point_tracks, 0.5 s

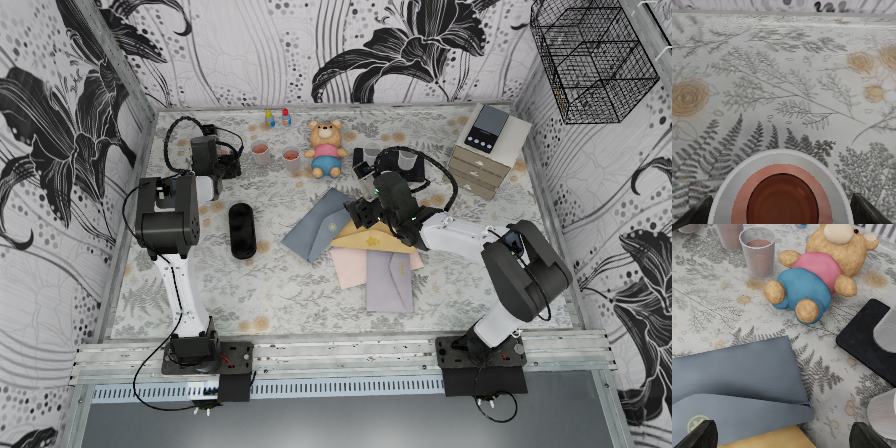R 58 -65 1027, -48 -30 82, 80 -54 27, 76. L -328 -186 1177, -7 -43 90, 100 -8 4, 76. Camera 995, 0 -46 -89
0: (387.4, 210.9, 0.928)
1: (344.1, 207.9, 1.014)
2: (374.2, 187.8, 1.040)
10: (212.7, 171.9, 1.069)
11: (238.2, 157.6, 1.179)
12: (204.3, 160.0, 1.175)

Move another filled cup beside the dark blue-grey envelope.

0: (387.4, 210.9, 0.928)
1: (344.0, 207.9, 1.014)
2: (374.3, 187.8, 1.040)
10: (209.9, 157.6, 0.974)
11: (241.9, 144.2, 1.081)
12: (205.3, 143.5, 1.083)
